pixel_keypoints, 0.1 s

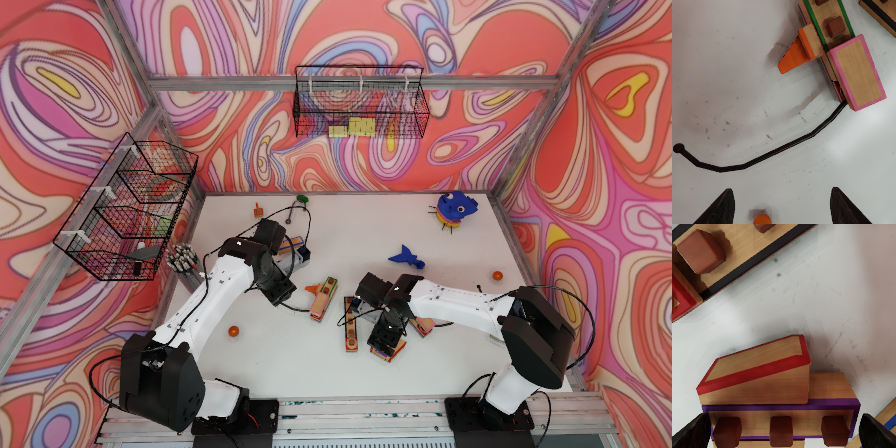R 138 297 846, -1 61 79, 51 -68 54, 91. L -145 167 818, 13 45 89, 65 63 -41, 59. Camera 891, 0 -63 -78

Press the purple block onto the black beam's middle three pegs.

R559640500543694499560641499 L430575500455614498435578502
